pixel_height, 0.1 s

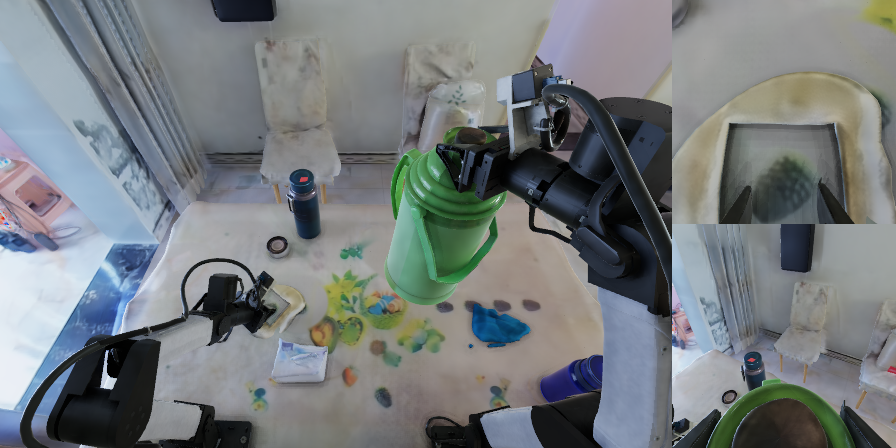R 178 274 374, -45 17 88, 89 0 46, 73. L -214 818 375, 42 76 50, 77 -1 -63, 39. Camera 843, -2 77 64, 100 2 0

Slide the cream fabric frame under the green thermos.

R465142569500500500459 L266309020502500499499
